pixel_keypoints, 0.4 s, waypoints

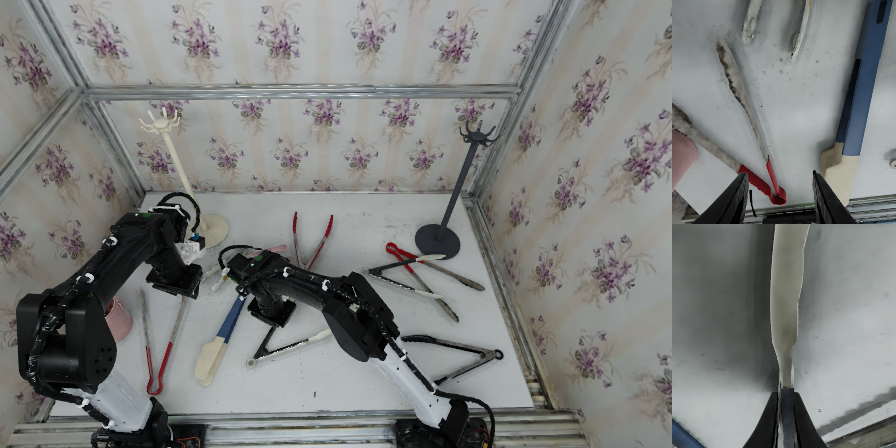R -156 254 922, -1 66 75, 90 34 -28, 8. L -360 165 854, -3 65 76, 97 19 -13, 47. Camera 891, 2 -65 -76

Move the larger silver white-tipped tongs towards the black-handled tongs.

R432588422436625428442630430 L360558530387605527359595527
